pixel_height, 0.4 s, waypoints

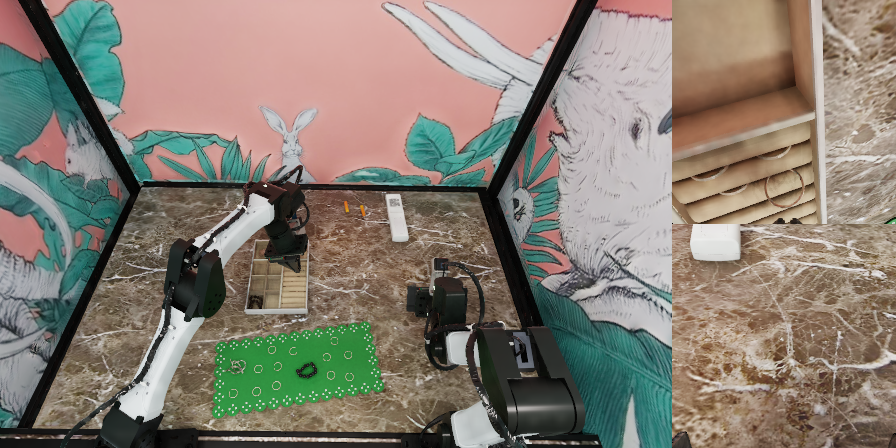R 257 827 464, 11 55 83, 99 -8 -8, 91. L -89 836 525, 28 94 -19, 95 -30 -8, 4. Camera 884, 1 78 63, 100 -2 0

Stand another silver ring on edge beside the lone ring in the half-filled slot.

R433288057 L298268042499500501499
